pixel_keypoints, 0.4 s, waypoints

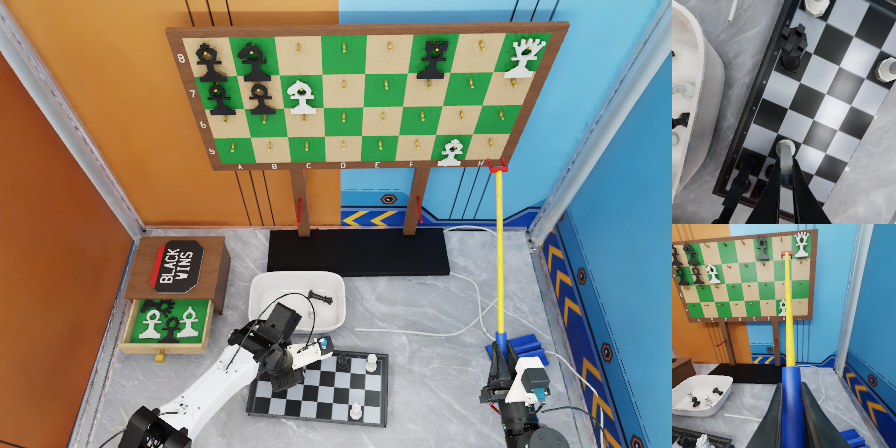R 297 221 822, -6 -87 49, 100 -4 4, 18. L -91 335 1044, 29 46 84, 32 78 -54, 11. Camera 1129, -1 -57 -82

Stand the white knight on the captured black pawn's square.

R682792500659685500671684499 L440702502461727503459711500
